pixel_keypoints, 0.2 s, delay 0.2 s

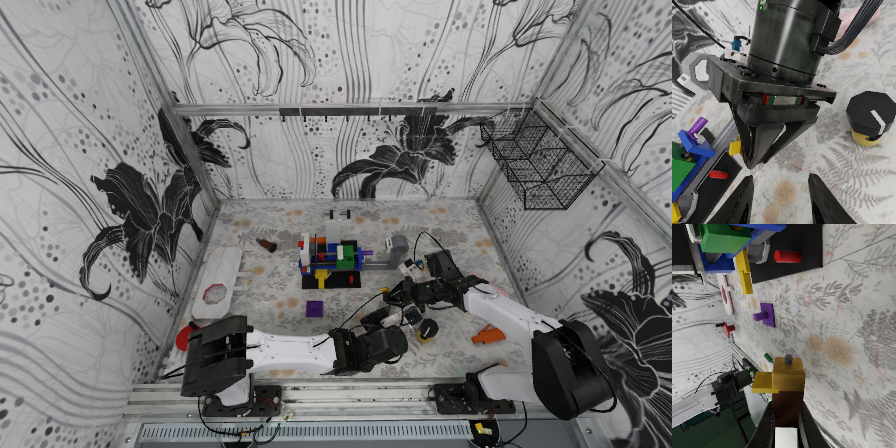R 156 220 827, -80 31 51, 58 60 55, 17. L 150 246 762, 50 -23 83, 58 81 -13, 39. Camera 895, -1 -64 -77

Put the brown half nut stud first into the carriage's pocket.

R591598501549592512551595505 L533657508560638504544607509
